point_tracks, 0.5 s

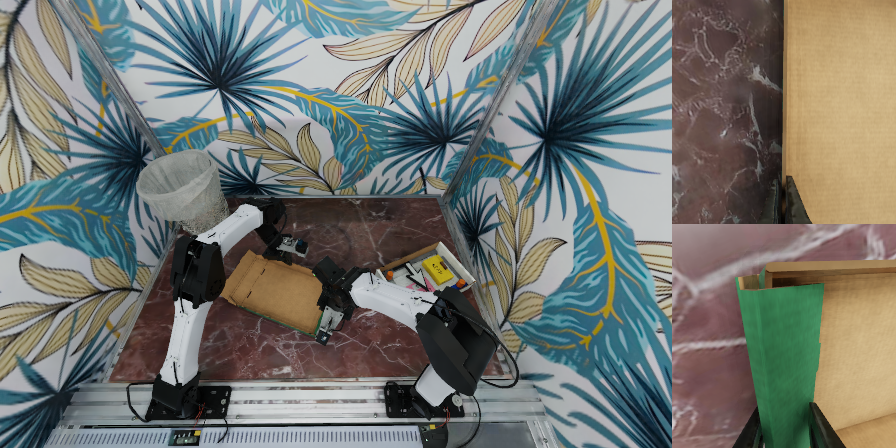R -16 264 761, -23 53 82, -89 -45 4, 31. L -163 132 857, 36 74 56, -34 67 -66, 3. Camera 798, 1 -62 -78
0: (340.6, 298.5, 0.663)
1: (338.2, 313.1, 0.760)
2: (323.6, 305.5, 0.762)
10: (271.7, 237.3, 0.790)
11: (287.7, 264.4, 0.849)
12: (290.7, 259.3, 0.865)

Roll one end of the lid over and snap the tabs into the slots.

0: (338.3, 299.6, 0.666)
1: (336.8, 314.4, 0.761)
2: (324.5, 308.2, 0.765)
10: (271.5, 235.9, 0.789)
11: (285.9, 265.7, 0.842)
12: (292.5, 254.5, 0.874)
